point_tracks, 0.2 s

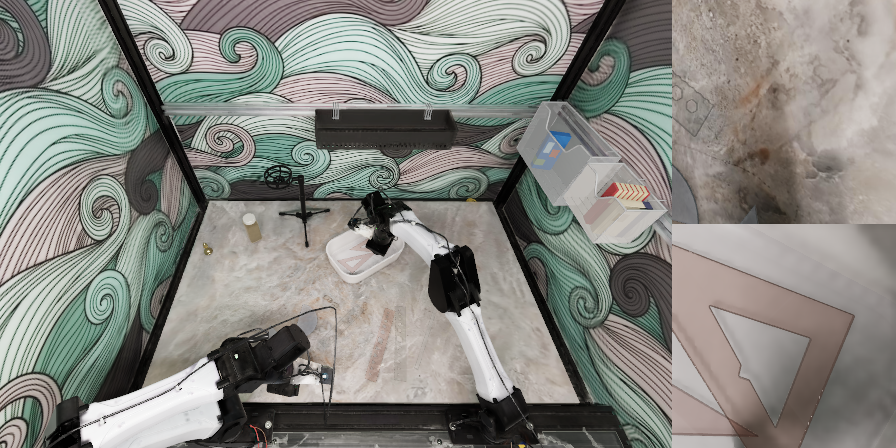R 145 75 1054, 3 40 91, 51 -79 34, 43. L -81 345 752, 36 39 84, -13 92 -37, 0. Camera 884, 0 -65 -76
0: (383.3, 232.9, 0.945)
1: (374.8, 254.3, 1.044)
2: (383.6, 238.8, 1.065)
10: (275.4, 368.2, 0.651)
11: (301.2, 373.1, 0.748)
12: (302.6, 364.0, 0.756)

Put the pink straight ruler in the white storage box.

0: (384.0, 231.8, 0.938)
1: (375.3, 253.2, 1.038)
2: (384.1, 237.7, 1.059)
10: (276.7, 366.0, 0.646)
11: (304.5, 369.3, 0.744)
12: (305.7, 360.1, 0.751)
